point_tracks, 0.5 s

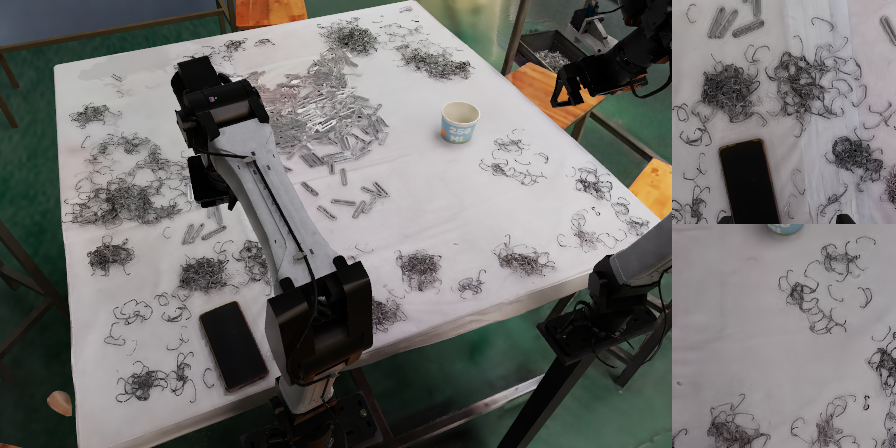R 426 -226 911, -18 23 96, 93 -27 24, 95. L -152 -44 778, -11 29 95, 97 -19 17, 46. Camera 847, 0 -67 -74
0: (628.6, 58.4, 0.796)
1: (552.1, 102.0, 0.897)
2: (605.7, 88.0, 0.925)
10: (227.5, 162.3, 0.664)
11: (256.4, 190.2, 0.784)
12: (212.1, 198.3, 0.773)

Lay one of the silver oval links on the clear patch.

10: (260.5, 158.8, 0.734)
11: (281.5, 191.9, 0.849)
12: (248.7, 194.2, 0.843)
